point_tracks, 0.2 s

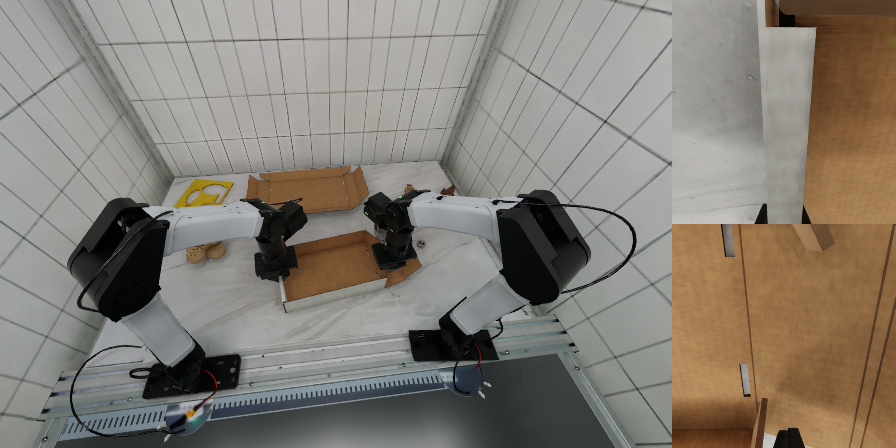R 149 124 729, 1 65 76, 97 -19 15, 0. L -152 147 712, -1 66 75, 97 -19 18, 8. Camera 675, 0 -66 -75
0: (396.4, 242.9, 0.638)
1: (385.8, 268.9, 0.727)
2: (392.4, 267.4, 0.731)
10: (273.4, 252.0, 0.623)
11: (286.1, 276.2, 0.715)
12: (275.7, 278.6, 0.710)

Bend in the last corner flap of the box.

0: (395.2, 234.2, 0.616)
1: (384.0, 262.6, 0.705)
2: (390.9, 261.1, 0.708)
10: (274.5, 254.3, 0.629)
11: (285.1, 278.2, 0.721)
12: (277.8, 279.9, 0.717)
